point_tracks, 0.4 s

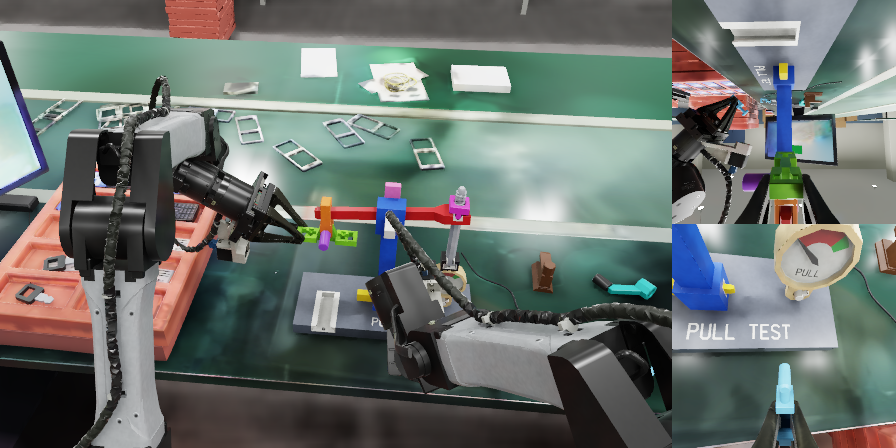R 134 172 826, 22 14 97, 98 -4 -21, 9. L -57 11 870, 85 46 25, 12 -64 76, 24. Camera 730, 0 -76 -64
0: (424.7, 351.6, 0.710)
1: (420.3, 345.8, 0.829)
2: (441.4, 345.8, 0.823)
10: (224.7, 193.8, 0.840)
11: (300.1, 222.2, 0.887)
12: (295.1, 241.5, 0.854)

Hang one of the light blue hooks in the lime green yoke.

0: (383.0, 353.7, 0.713)
1: (378.0, 319.6, 0.831)
2: (391.9, 317.5, 0.829)
10: (224.7, 193.7, 0.840)
11: (298.7, 227.2, 0.878)
12: (296.5, 236.0, 0.863)
